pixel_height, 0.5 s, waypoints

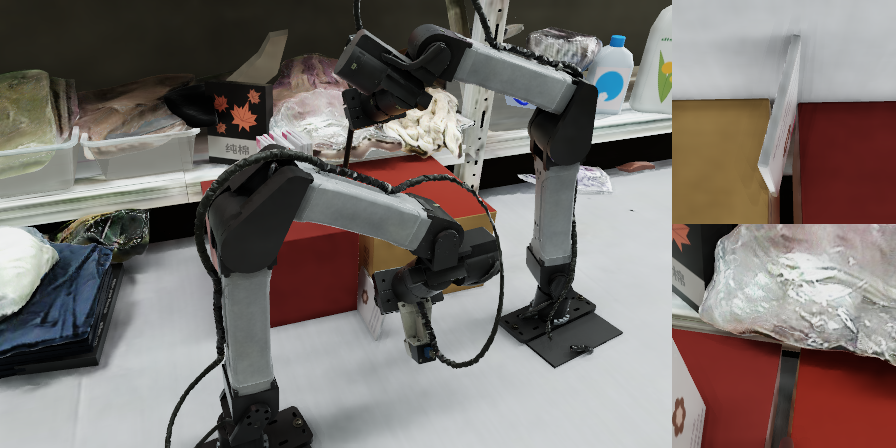R 33 314 901, -36 46 81, 90 -6 44, 12. L 93 562 695, -21 75 63, -95 -1 -31, 46. Camera 687, 0 52 86, 100 0 0

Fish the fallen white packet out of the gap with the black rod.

R386098382471502537488 L389294120485499498499
